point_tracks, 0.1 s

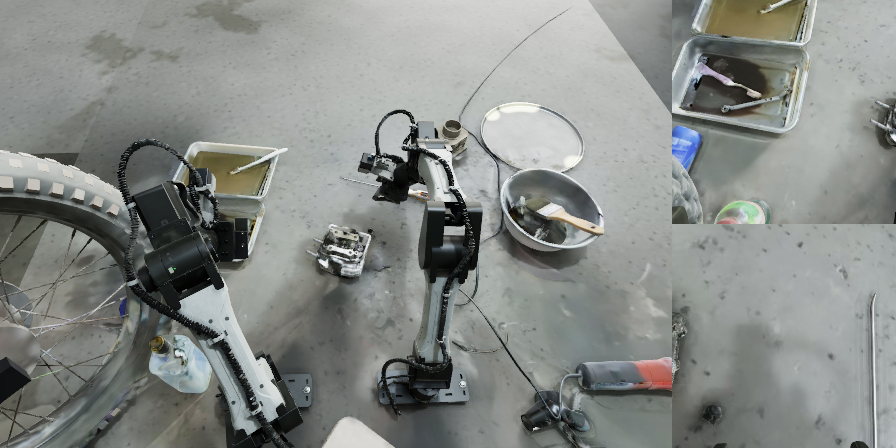R 113 -94 1062, -54 23 81, 23 -89 40, 54. L -220 12 712, -7 -18 98, 100 0 7, 94. Camera 968, -1 -56 -83
0: (409.6, 173.7, 0.965)
1: (375.9, 200.5, 1.048)
2: (381.1, 177.0, 1.077)
10: (194.3, 246.9, 0.595)
11: (245.2, 230.9, 0.717)
12: (180.1, 230.7, 0.708)

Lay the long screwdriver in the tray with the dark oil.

0: (423.4, 172.5, 0.954)
1: (386.7, 199.3, 1.033)
2: (392.5, 176.1, 1.065)
10: (194.3, 246.9, 0.594)
11: (245.2, 230.8, 0.716)
12: (180.0, 230.7, 0.708)
